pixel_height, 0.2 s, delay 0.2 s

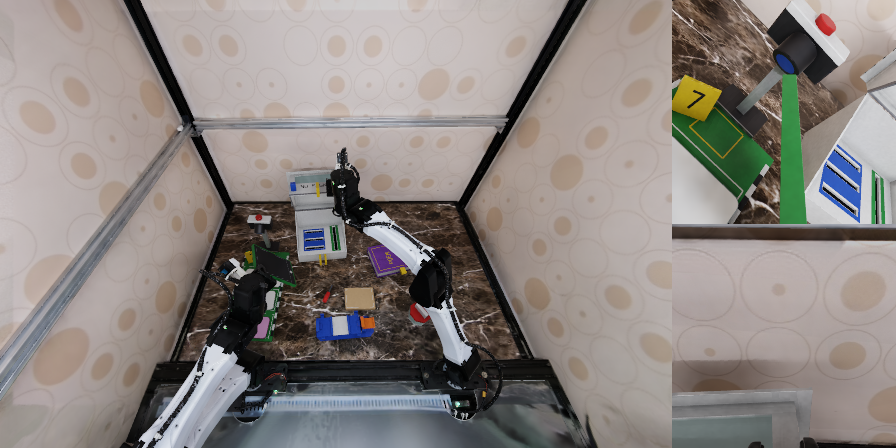R 17 541 681, -4 15 99, 100 -1 4, 17. L -234 682 389, -15 37 92, 71 -61 36, 9. Camera 887, 0 76 64, 100 0 0

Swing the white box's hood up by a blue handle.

R340175336500499501496 L260270205500500500491
